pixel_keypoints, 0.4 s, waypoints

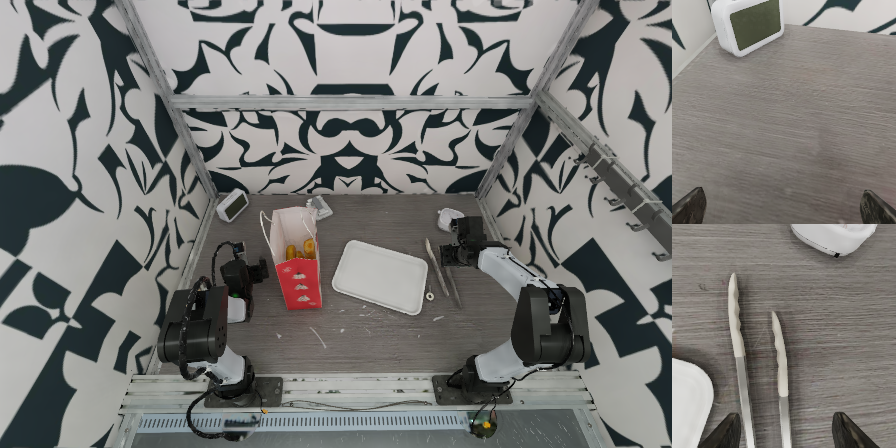R 385 108 939, 11 16 98, 99 -6 -10, 59. L -299 126 952, -18 -43 89, 98 -15 13, 92. Camera 882, 1 -63 -78

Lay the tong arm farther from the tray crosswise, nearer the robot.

R634536515610567482630565494
